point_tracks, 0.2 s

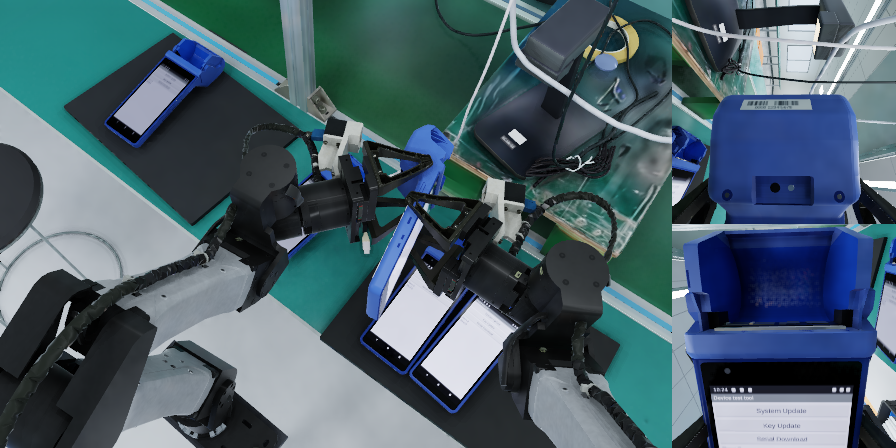R 87 -4 658, -78 -55 31, -1 50 87, 80. L 95 -45 681, 97 -21 13, 1 -49 -87, 93. Camera 811, 0 -48 -88
0: (503.3, 281.0, 0.621)
1: (417.9, 196.9, 0.615)
2: (407.1, 241.2, 0.701)
10: (317.3, 207.5, 0.666)
11: (422.5, 158.2, 0.632)
12: (410.2, 210.4, 0.730)

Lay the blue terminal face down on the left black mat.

0: (503.4, 280.9, 0.621)
1: (416.9, 200.7, 0.621)
2: (407.9, 238.2, 0.695)
10: (316.3, 206.7, 0.666)
11: (419.3, 163.8, 0.644)
12: (410.6, 202.5, 0.718)
